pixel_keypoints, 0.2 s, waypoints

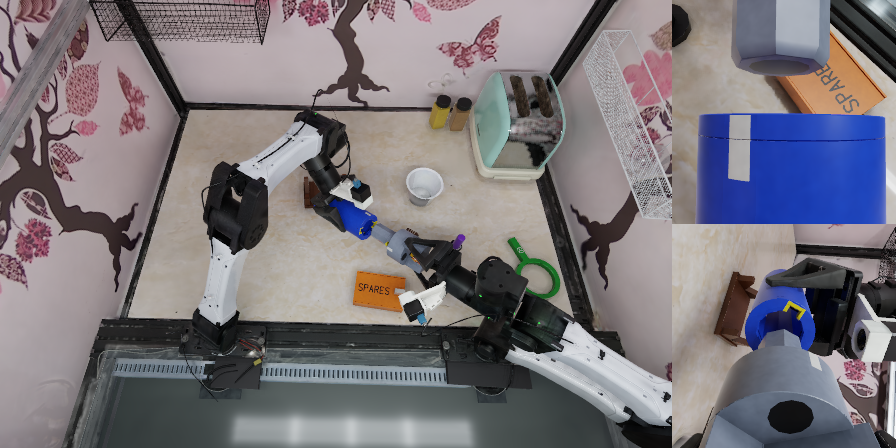R 160 62 724, -69 -46 56, -24 -58 -78, 73. L 34 -14 832, 49 78 38, -69 62 -39, 64. Camera 875, -2 -46 -89

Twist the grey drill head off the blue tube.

R630567473574546455573519510 L469414520493477546502458531
